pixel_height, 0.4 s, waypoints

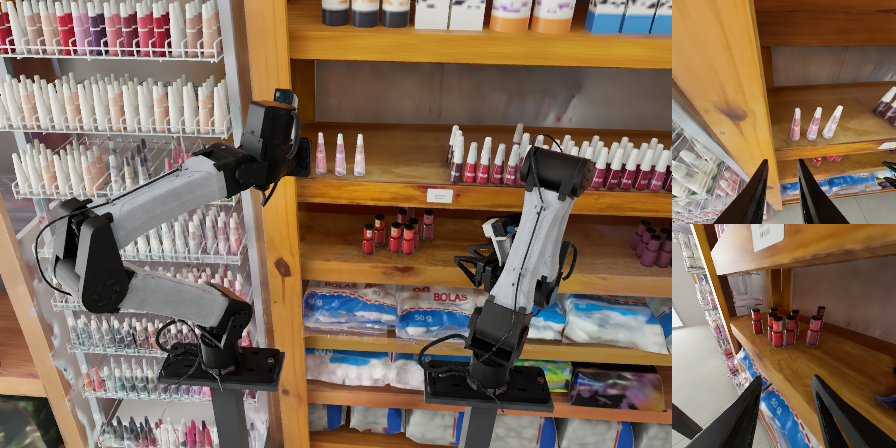R 281 692 992, -71 7 70, 70 -1 72, 53. L -78 437 975, 18 26 95, 98 0 -18, 32. Camera 749, 0 53 85, 100 0 0

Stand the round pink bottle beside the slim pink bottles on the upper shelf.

R458259043498497504499 L294149311500500500501
